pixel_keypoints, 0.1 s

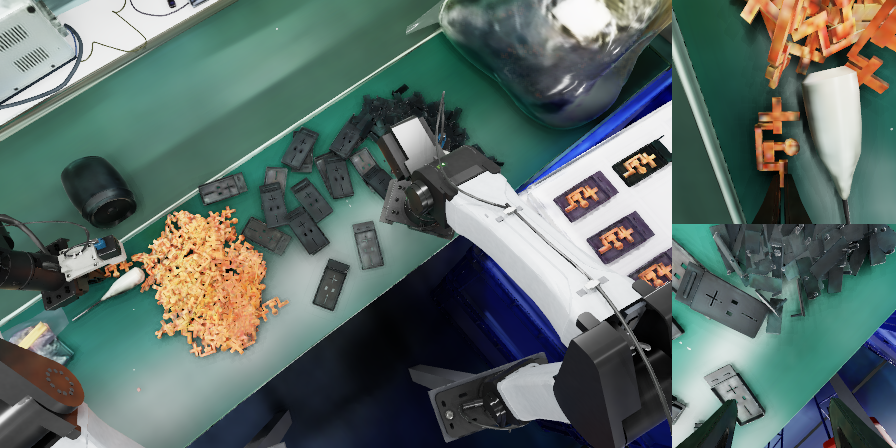R 134 -15 723, 5 12 99, 96 26 -8, 67. L -427 96 770, 28 19 94, 41 86 -30, 5. Camera 779, 0 -28 -96

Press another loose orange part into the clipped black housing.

R590469500553476501606497500 L196570495260585498258571496
